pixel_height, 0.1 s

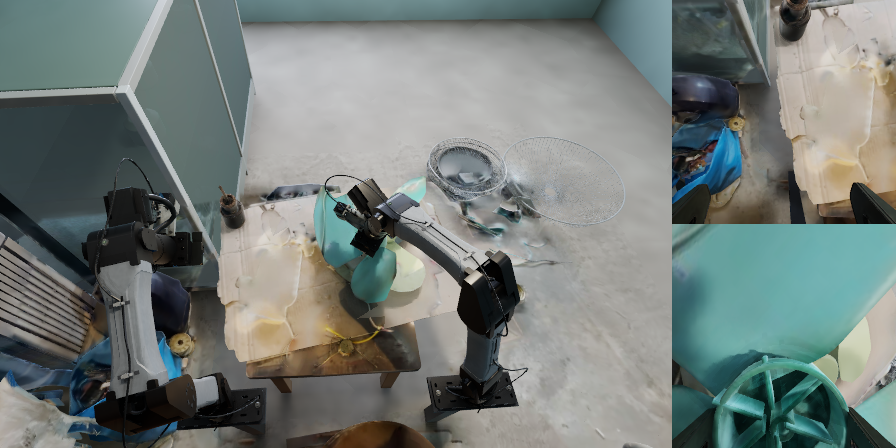R 84 830 532, -9 92 39, 51 -29 81, 77. L -348 682 396, -4 88 47, 100 0 7, 92. Camera 987, -1 83 56, 100 1 0

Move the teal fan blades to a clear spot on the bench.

R352232174498488507459 L180251305
